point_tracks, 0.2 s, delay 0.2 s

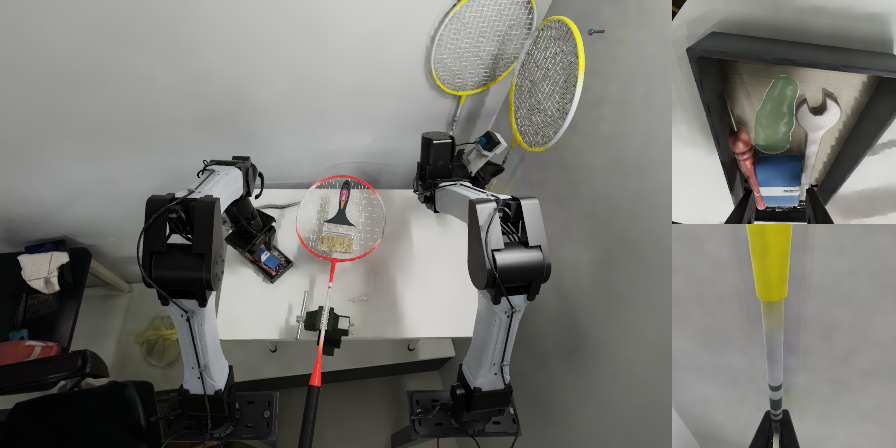R 362 -122 898, 94 -18 29, 31 81 -50, 6. L -170 66 930, 18 64 74, 58 -68 45, 34. Camera 859, 3 -53 -85
0: (452.0, 177.5, 0.863)
1: (494.8, 165.5, 0.905)
2: (500.7, 174.0, 0.892)
10: (244.6, 218.8, 0.841)
11: (270.4, 244.4, 0.942)
12: (254.8, 261.0, 0.918)

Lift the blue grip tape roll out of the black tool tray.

0: (452.0, 177.4, 0.863)
1: (495.5, 166.4, 0.903)
2: (500.0, 173.0, 0.893)
10: (243.5, 217.8, 0.834)
11: (269.8, 243.4, 0.936)
12: (253.9, 260.5, 0.911)
